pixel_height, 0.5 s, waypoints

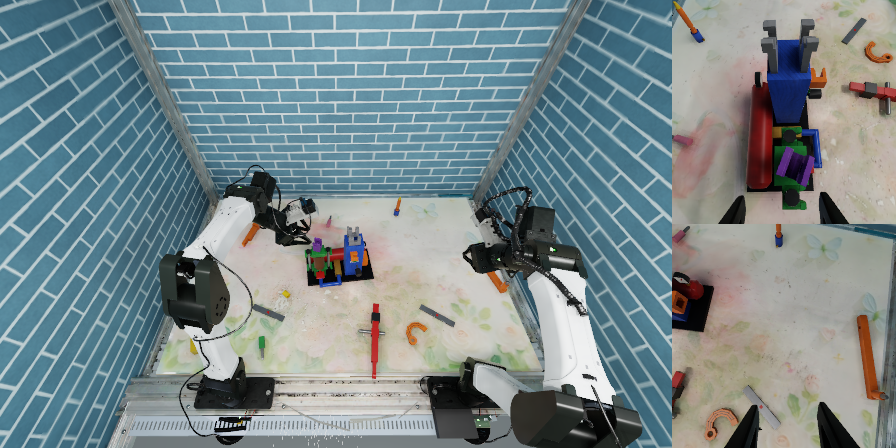R 354 601 399, -14 79 59, 97 0 24, 37. L -91 642 496, 70 71 9, 13 0 -99, 46. Camera 861, 0 77 64, 100 1 0

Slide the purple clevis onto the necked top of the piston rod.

R473254260 L307235226500500500501
